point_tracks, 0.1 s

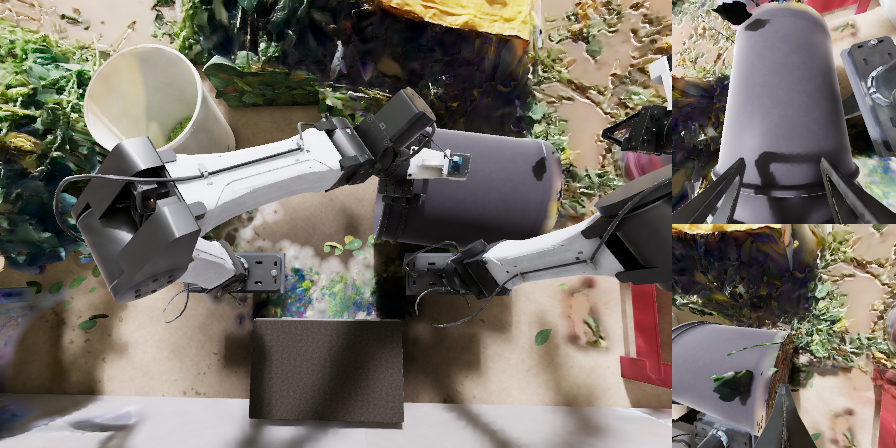R 473 -156 549, -20 -24 95, 97 7 22, 0. L 162 -91 593, 67 8 73, -14 99 2, 79. Camera 864, -5 -15 -99
0: (699.4, 130.6, 0.435)
1: (605.7, 132.9, 0.547)
2: (614.8, 134.4, 0.552)
10: (387.0, 160.5, 0.505)
11: (419.0, 201.5, 0.594)
12: (426.8, 148.9, 0.592)

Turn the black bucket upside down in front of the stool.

0: (699.4, 130.4, 0.435)
1: (605.7, 132.7, 0.547)
2: (614.8, 134.3, 0.552)
10: (377.7, 139.7, 0.487)
11: (412.3, 187.9, 0.573)
12: (418.9, 134.2, 0.578)
